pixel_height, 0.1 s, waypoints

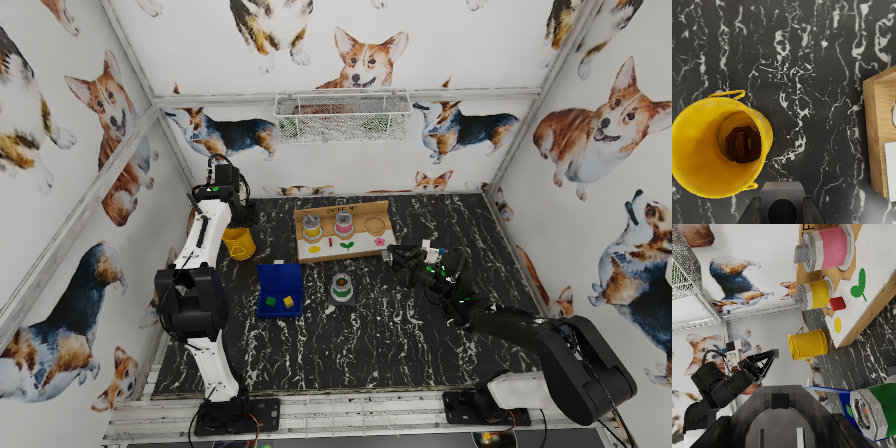R 141 697 466, -73 16 67, 4 98 -19, 53. L -279 693 593, -3 87 49, 100 -1 8, 23. Camera 878, -1 77 64, 100 1 0

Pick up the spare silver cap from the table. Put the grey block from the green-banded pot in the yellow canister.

R391253186501502504489 L237217188496499500489
